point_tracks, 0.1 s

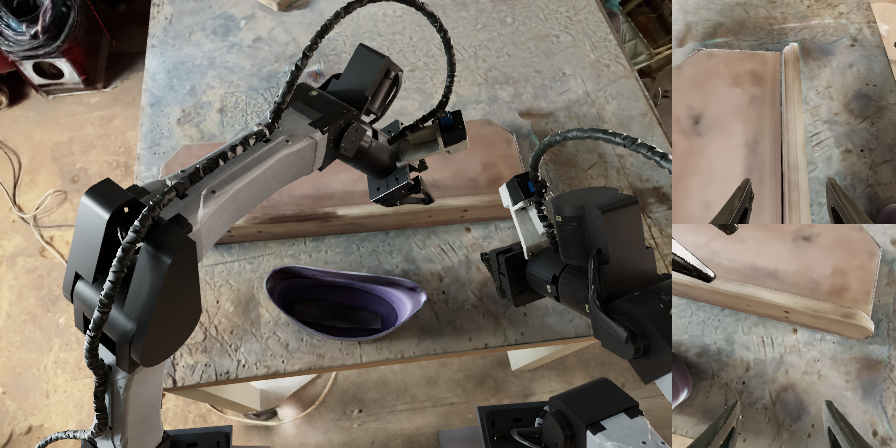R 227 36 609, -17 -18 97, 94 -31 11, 58. L 126 -60 665, 71 29 64, 7 88 -47, 53. Camera 705, -3 -43 -90
0: (567.7, 277.6, 0.493)
1: (480.9, 260.7, 0.605)
2: (534.2, 242.1, 0.613)
10: (367.8, 150.2, 0.588)
11: (427.0, 204.5, 0.648)
12: (419.1, 162.1, 0.682)

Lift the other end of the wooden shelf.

0: (567.7, 277.5, 0.493)
1: (480.7, 260.7, 0.604)
2: (534.5, 242.0, 0.613)
10: (371.7, 162.3, 0.600)
11: (429.2, 214.2, 0.662)
12: (420.7, 171.5, 0.696)
